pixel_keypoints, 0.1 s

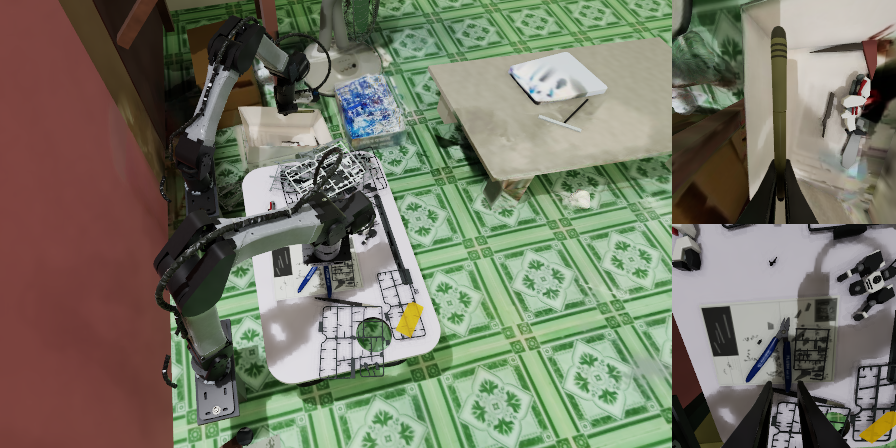R -25 78 990, -5 34 94, 99 -7 8, 27. L -177 -390 1516, -13 29 95, 23 94 -26, 9. Camera 1223, 0 -53 -85

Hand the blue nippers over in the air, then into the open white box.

R490535503481561501498558501 L449310512447341512447334510
